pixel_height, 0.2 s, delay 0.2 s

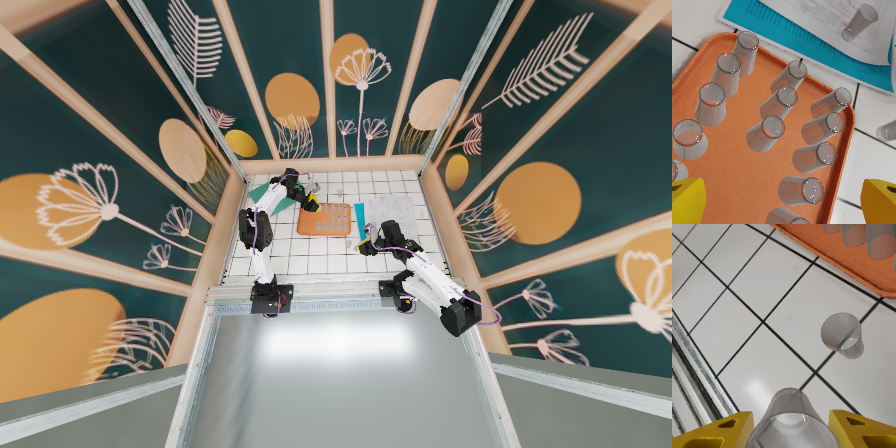R 101 806 340, -74 62 25, 59 43 68, 31. L -109 784 563, 76 65 3, 33 -34 -88, 69. Camera 946, -2 87 49, 100 2 0

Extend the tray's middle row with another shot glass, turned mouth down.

R357234198497503545487 L320205204488484457502
